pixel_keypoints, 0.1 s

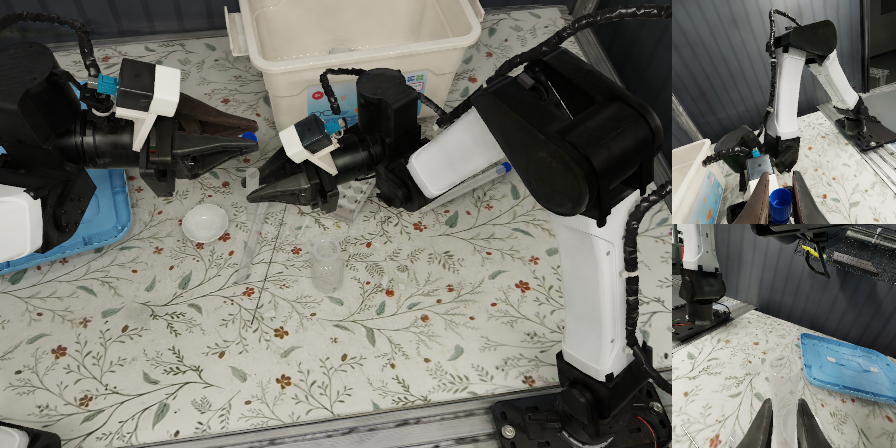R -98 -44 711, -93 32 -18, -36 -89 27, 13. L -90 -85 569, 100 -3 2, 4 96 -28, 14. Camera 711, 0 -55 -84

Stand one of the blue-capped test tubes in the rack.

R547359493453392518450371517 L274379548394376590391350581
